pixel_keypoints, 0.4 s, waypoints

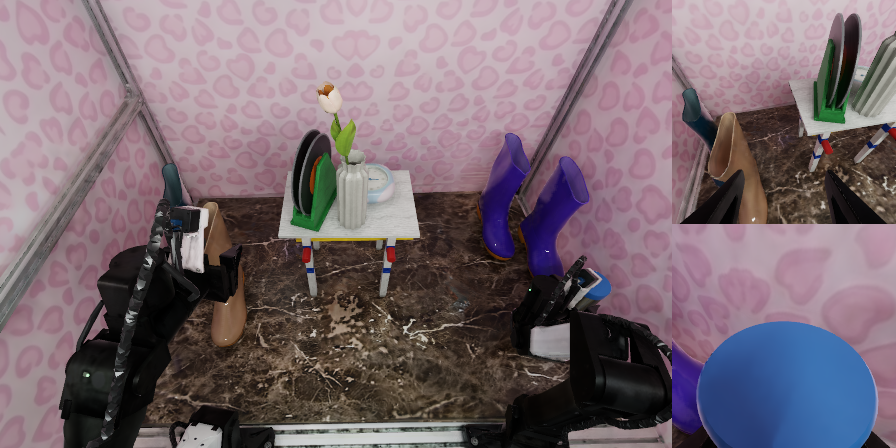R 577 168 837, 90 -21 38, 41 68 -60, 72. L -194 41 591, 19 -50 85, 98 14 -14, 63. Camera 892, -2 -64 -77

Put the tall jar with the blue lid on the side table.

R709626499730583492756621506 L344608500409542499360531501
